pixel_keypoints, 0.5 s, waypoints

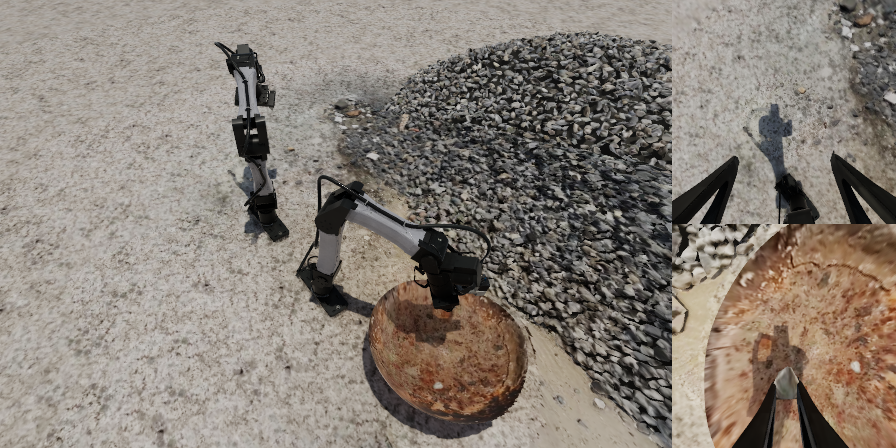R 306 222 1068, 35 64 68, 1 73 -69, 19. L -280 -424 1407, 3 23 97, 100 5 -4, 92. Camera 1087, 0 -66 -75

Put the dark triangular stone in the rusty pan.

R609638508613660507615676513 L415297500438326500408325500
